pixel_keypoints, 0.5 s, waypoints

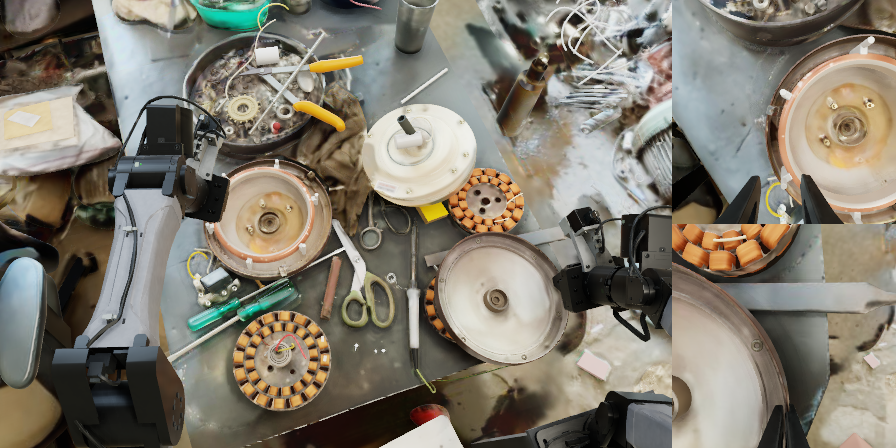R 363 91 916, -26 3 97, 95 -18 26, 4. L -205 -41 891, 3 3 100, 97 23 -4, 31. Camera 924, 0 -39 -92

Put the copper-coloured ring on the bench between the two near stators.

R777592497710588494736579502 L360453561393466553366458552
